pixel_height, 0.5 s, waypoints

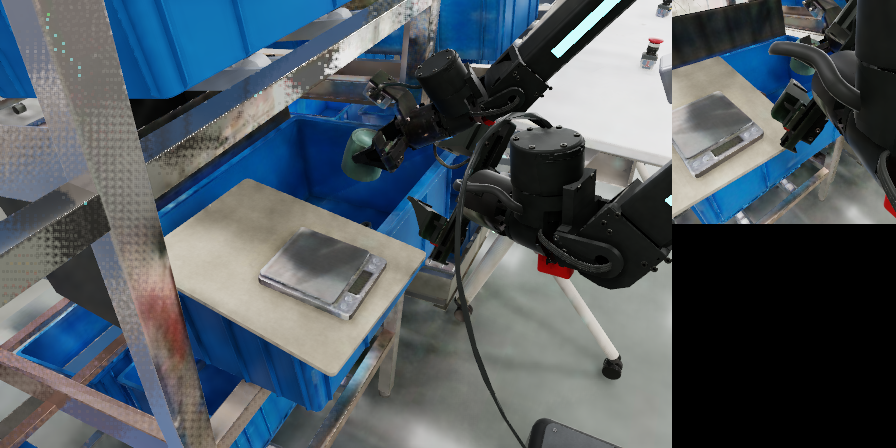R 55 454 768, -75 56 36, -43 0 -90, 67. L 113 358 549, -50 23 84, 44 -76 47, 67. Camera 610, 0 62 78, 100 0 0

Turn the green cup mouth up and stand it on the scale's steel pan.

R424115245503478506493 L444160255496532539506
